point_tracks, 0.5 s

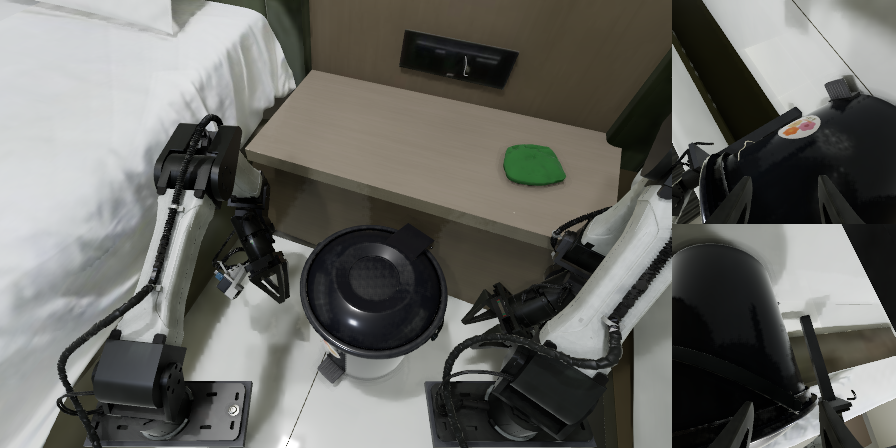R 251 199 654, -72 53 46, -1 65 -76, 47. L -114 151 753, 45 89 -5, 5 3 100, 47. Camera 914, -1 -60 -80
0: (535.9, 304.3, 0.600)
1: (467.5, 316.8, 0.680)
2: (477.8, 348.7, 0.629)
10: (257.3, 244.7, 0.759)
11: (285.2, 292.9, 0.786)
12: (278.7, 298.3, 0.719)

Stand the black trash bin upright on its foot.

0: (548.2, 299.0, 0.568)
1: (477.7, 314.8, 0.652)
2: (489.1, 347.9, 0.600)
10: (256.0, 235.2, 0.750)
11: (280.8, 284.9, 0.783)
12: (274.3, 290.9, 0.716)
